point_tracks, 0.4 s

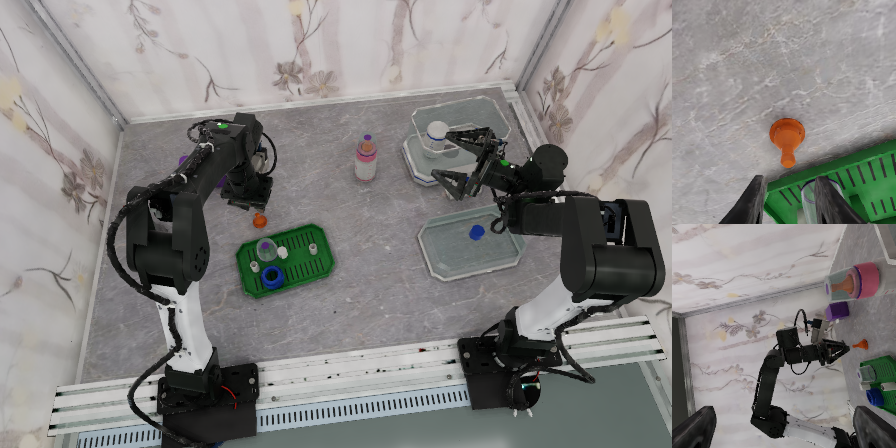R 217 -137 801, -92 -36 18, -9 62 78, 96. L -190 -40 932, 3 47 88, 99 13 -10, 34. Camera 872, -2 -46 -89
0: (503.0, 176.0, 0.780)
1: (453.1, 133.1, 0.756)
2: (435.8, 176.6, 0.846)
10: (243.0, 178.0, 0.825)
11: (266.2, 208.6, 0.929)
12: (243.9, 205.6, 0.934)

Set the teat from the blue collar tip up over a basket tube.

0: (503.1, 175.9, 0.779)
1: (453.2, 132.8, 0.756)
2: (435.7, 176.7, 0.846)
10: (245.1, 182.1, 0.841)
11: (267.6, 211.3, 0.945)
12: (245.6, 208.3, 0.950)
